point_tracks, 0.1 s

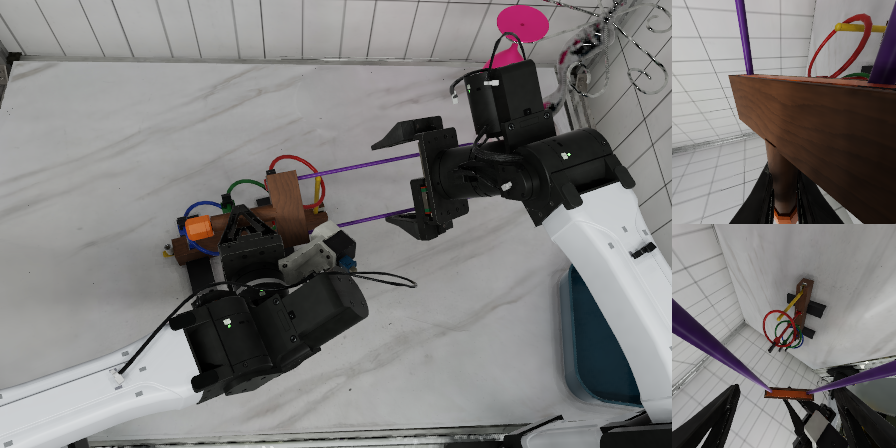R 65 -52 666, -68 4 73, 19 97 13, 89. L -111 -5 638, -28 -73 62, -2 66 76, 20. Camera 849, 6 -42 -90
0: (471.3, 171.6, 0.578)
1: (380.3, 138.9, 0.660)
2: (396.2, 224.8, 0.673)
10: (262.7, 302.0, 0.563)
11: (244.8, 230.5, 0.653)
12: (241.1, 208.6, 0.623)

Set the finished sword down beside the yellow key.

0: (473.5, 173.6, 0.579)
1: (383.0, 141.0, 0.662)
2: (399.2, 227.5, 0.675)
10: (263.6, 301.3, 0.563)
11: (245.3, 225.7, 0.647)
12: (242.4, 210.8, 0.626)
